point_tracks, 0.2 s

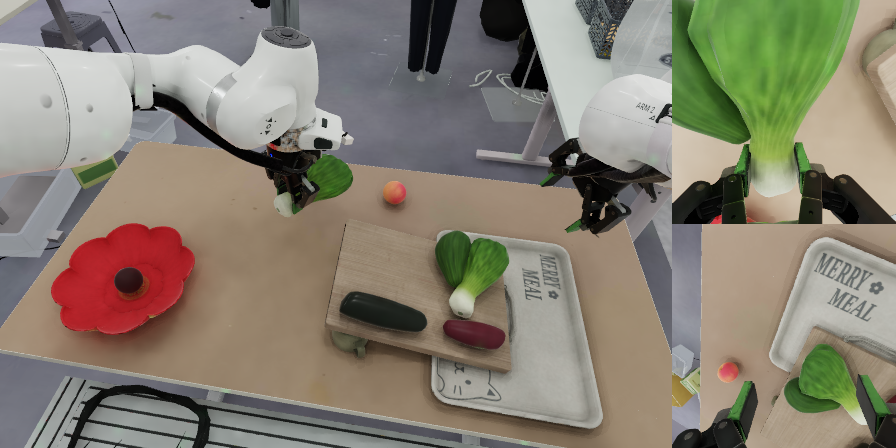R 378 -28 752, -18 45 88, 28 88 -39, 81. L -91 -45 868, -7 61 79, 68 61 -41, 35. Camera 744, 0 -66 -75
0: (608.8, 168.2, 0.647)
1: (544.3, 182.6, 0.772)
2: (572.5, 233.6, 0.733)
10: (288.8, 156.3, 0.773)
11: (298.9, 209.5, 0.856)
12: (281.0, 193.0, 0.879)

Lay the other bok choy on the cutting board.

0: (609.1, 168.2, 0.647)
1: (544.5, 182.5, 0.771)
2: (573.0, 233.8, 0.732)
10: (316.3, 168.9, 0.732)
11: (315.3, 217.2, 0.823)
12: (307.4, 210.9, 0.830)
